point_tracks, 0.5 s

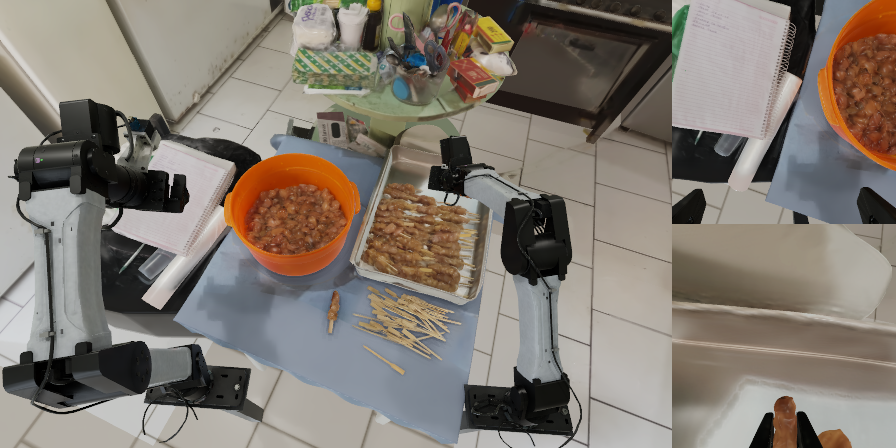R 313 -128 1065, 11 -10 99, 98 15 -9, 15. L -326 -52 675, 0 6 100, 100 7 0, 95. Camera 853, 1 -53 -85
0: (451.8, 179.3, 0.946)
1: (437.2, 179.3, 1.066)
2: (449.6, 181.0, 1.063)
10: (121.3, 185.2, 0.555)
11: (190.2, 197.9, 0.675)
12: (128.3, 193.8, 0.675)

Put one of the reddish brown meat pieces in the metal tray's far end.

0: (452.3, 181.1, 0.951)
1: (438.5, 181.1, 1.071)
2: (449.0, 182.5, 1.068)
10: (121.3, 185.2, 0.555)
11: (190.2, 197.9, 0.675)
12: (128.3, 193.9, 0.675)
